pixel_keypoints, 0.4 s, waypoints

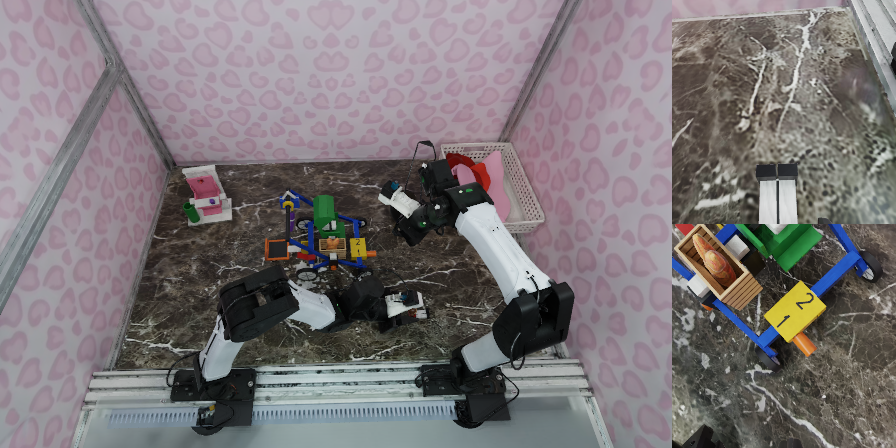R 151 18 908, -46 28 84, 63 -57 54, 1. L 199 229 953, 91 15 39, 7 86 -51, 35. Camera 986, 0 -55 -83

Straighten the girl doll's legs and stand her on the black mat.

R593489500557516498564506502 L510616487553609498551598476
